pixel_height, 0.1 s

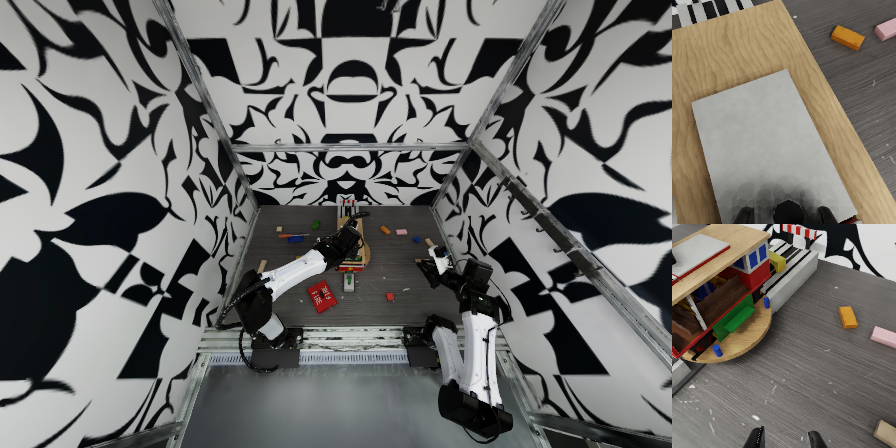R 335 663 334, -48 46 75, 84 0 54, 20. L 65 697 444, 30 68 67, 92 0 -40, 30. Camera 904, 1 78 62, 100 -1 0

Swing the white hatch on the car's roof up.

R422264241500500500501 L350243212501500499499
